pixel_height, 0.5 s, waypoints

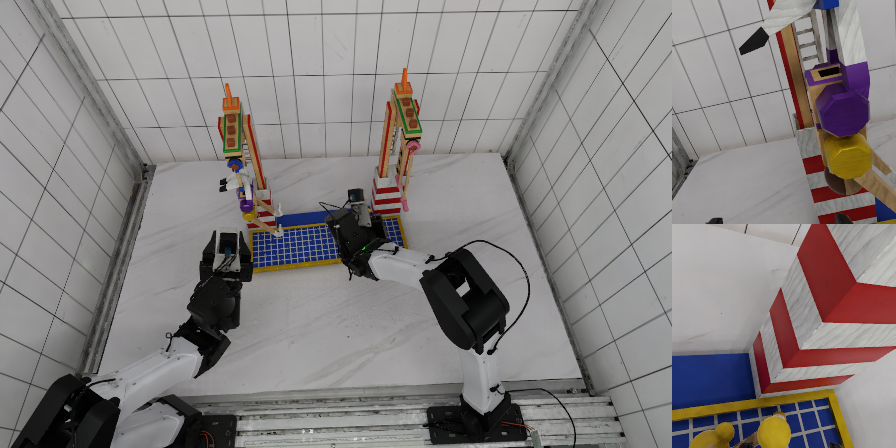R 94 840 573, 30 45 84, 92 -38 -13, 34. L -228 714 440, -11 1 99, 96 24 10, 47. Camera 933, 0 83 55, 100 0 0

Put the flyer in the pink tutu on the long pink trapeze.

R371216089500497502499 L228237219500500500501
